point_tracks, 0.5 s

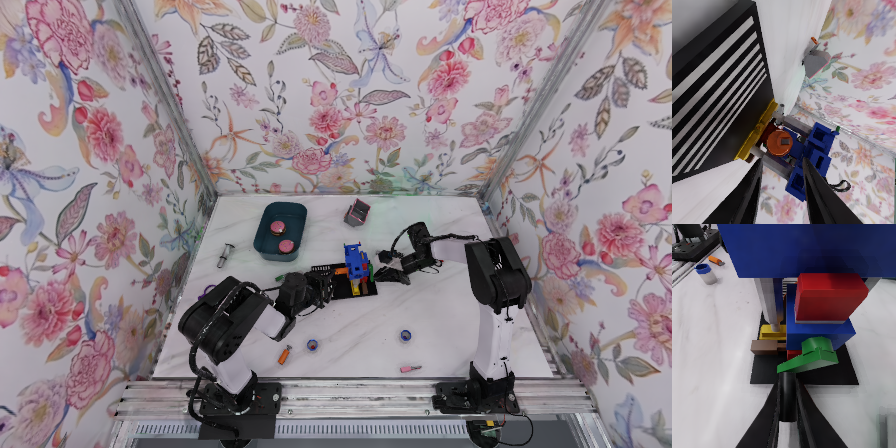R 142 175 949, -82 44 37, -13 -77 63, 16. L -13 168 898, 63 -33 70, -6 -93 -37, 43. Camera 882, 1 -63 -77
0: (412.6, 263.0, 0.904)
1: (380.4, 282.0, 0.938)
2: (378.0, 272.4, 0.960)
10: (304.7, 297.2, 0.814)
11: (331.3, 269.1, 0.886)
12: (332.7, 286.2, 0.909)

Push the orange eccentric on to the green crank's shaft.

0: (411.6, 260.1, 0.917)
1: (379.6, 278.1, 0.952)
2: (377.7, 270.5, 0.970)
10: (304.7, 297.1, 0.813)
11: (331.3, 268.9, 0.886)
12: (332.7, 286.1, 0.909)
